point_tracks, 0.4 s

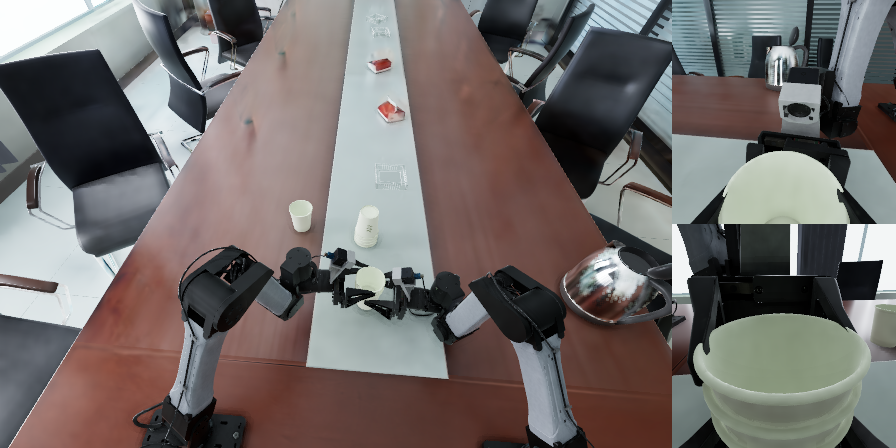R 89 173 833, -99 -14 9, 17 -74 66, 66. L 82 142 799, 100 1 4, 2 75 -67, 70. Camera 810, 2 -66 -75
0: (417.3, 298.6, 0.822)
1: (368.9, 306.1, 0.805)
2: (372.1, 276.9, 0.862)
10: (320.5, 280.9, 0.794)
11: (370.5, 297.4, 0.769)
12: (367.4, 266.1, 0.829)

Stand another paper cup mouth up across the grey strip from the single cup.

0: (416.7, 299.8, 0.827)
1: (368.5, 307.3, 0.811)
2: (371.7, 279.1, 0.868)
10: (319.1, 263.3, 0.732)
11: (373.5, 279.9, 0.706)
12: (370.1, 247.3, 0.762)
